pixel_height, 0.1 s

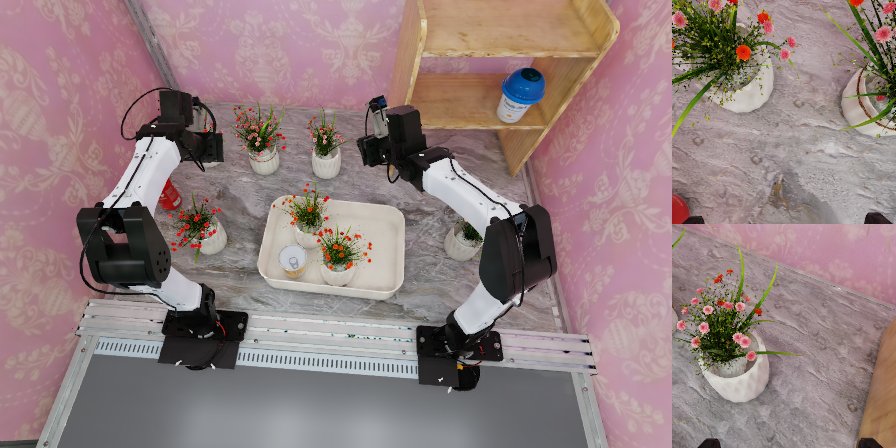R 96 677 620, -34 54 77, 91 -2 42, 61. L -324 713 613, -4 81 59, 100 2 4, 72. Camera 902, 1 87 49, 100 -1 0

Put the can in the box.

R388152215490508497501 L196156184499493497502
